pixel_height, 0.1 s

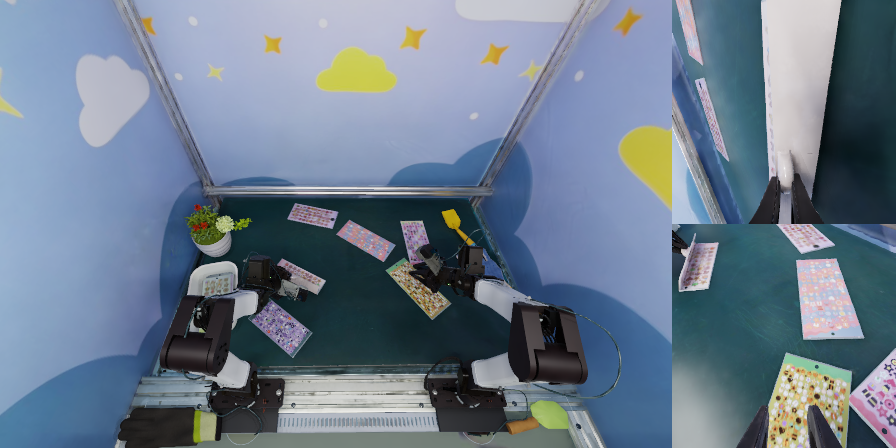R 268 795 458, -67 55 50, 61 2 79, 28. L -159 860 469, 35 68 65, -32 73 -60, 9. Camera 893, 1 77 64, 100 -1 0

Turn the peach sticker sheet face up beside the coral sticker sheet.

R415270098500500500499 L295270029500505500493
